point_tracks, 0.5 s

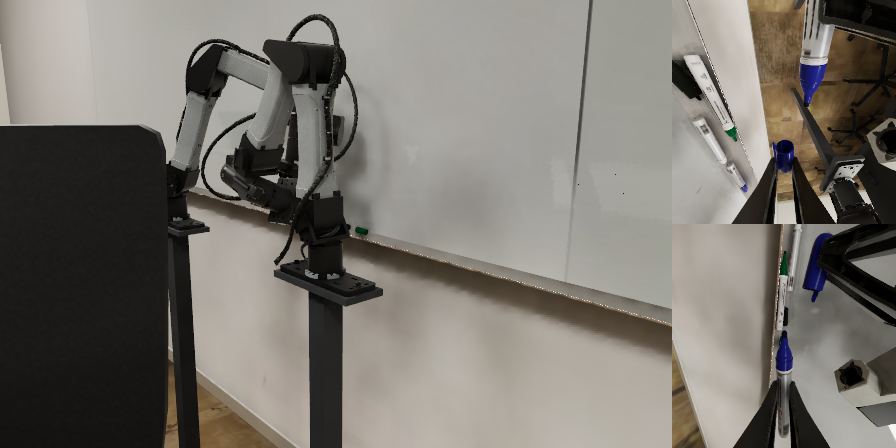R -60 -30 1310, 63 25 73, 23 -96 12, 13. L -107 -67 1408, -14 96 24, -75 5 -66, 17. Camera 330, 0 -98 -22
0: (272.0, 196.1, 1.222)
1: (308.0, 218.0, 1.308)
2: (311.5, 204.0, 1.312)
10: (298.5, 148.0, 1.379)
11: (286.1, 196.9, 1.395)
12: (298.2, 196.5, 1.420)

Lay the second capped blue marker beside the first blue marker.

0: (265.5, 194.0, 1.225)
1: (303.3, 209.2, 1.314)
2: (305.2, 200.6, 1.315)
10: (293.5, 146.2, 1.374)
11: (280.2, 194.6, 1.391)
12: (287.0, 195.2, 1.404)
